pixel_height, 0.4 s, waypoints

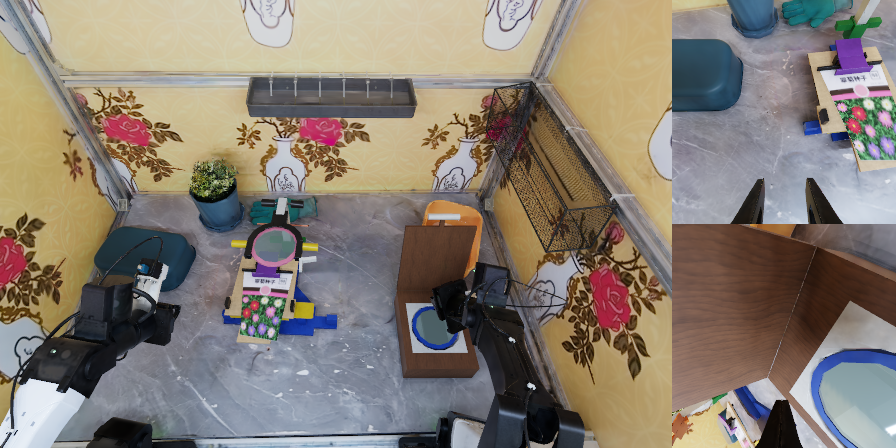R 242 787 440, -26 74 62, 29 67 -68, 0. L -326 700 364, 13 71 69, 98 0 -18, 29. Camera 902, 1 76 65, 100 -1 0

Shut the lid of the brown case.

R437287149508509502531 L168309202499500501501
